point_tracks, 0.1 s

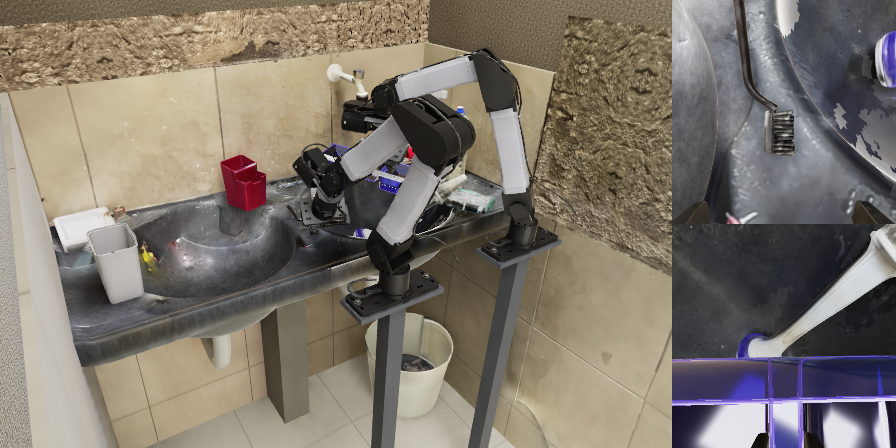R 139 -148 1370, 15 52 84, 88 33 -35, 18. L -42 -4 1250, -16 34 93, 97 -12 21, 73. Camera 663, 0 -87 -49
0: (385.0, 138.9, 1.269)
1: (381.5, 166.4, 1.377)
2: (394.6, 170.5, 1.363)
10: (325.9, 203.8, 1.139)
11: (337.3, 220.1, 1.260)
12: (300.1, 224.6, 1.240)

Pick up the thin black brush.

0: (386.5, 139.2, 1.268)
1: (386.7, 168.0, 1.372)
2: (393.6, 170.0, 1.365)
10: (325.8, 203.8, 1.139)
11: (337.1, 220.1, 1.260)
12: (300.3, 224.6, 1.240)
